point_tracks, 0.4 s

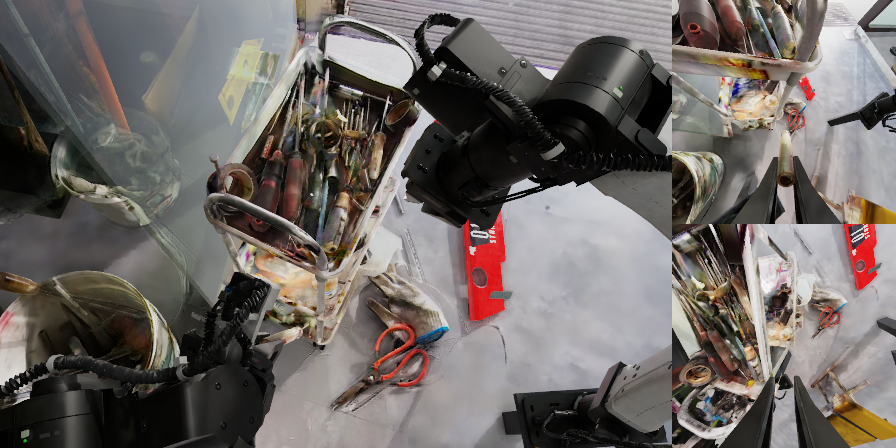R 96 -29 537, -29 21 94, 83 54 14, 20. L -76 137 534, 43 -19 88, 87 36 -35, 15. Camera 1044, 4 -41 -91
0: (481.3, 164.2, 0.424)
1: (406.2, 188.7, 0.534)
2: (434.7, 208.1, 0.539)
10: (194.9, 400.8, 0.429)
11: (281.5, 352.4, 0.528)
12: (256.2, 338.5, 0.540)

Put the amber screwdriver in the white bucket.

0: (417.5, 119.8, 0.453)
1: (383.1, 121.0, 0.570)
2: (414.5, 130.5, 0.573)
10: (148.5, 388.4, 0.453)
11: (208.5, 340.9, 0.570)
12: (192.9, 341.7, 0.573)
